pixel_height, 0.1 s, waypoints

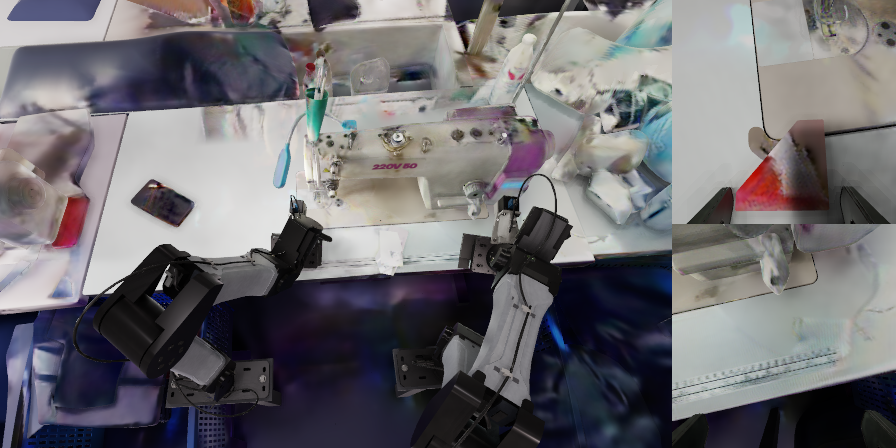R 301 721 313, 8 83 55, 99 0 -15, 92. L -98 814 377, 5 76 64, 100 0 -7, 67. Camera 828, -2 89 46, 100 2 0

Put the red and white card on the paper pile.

R503241131509483497501 L299248001495500502497
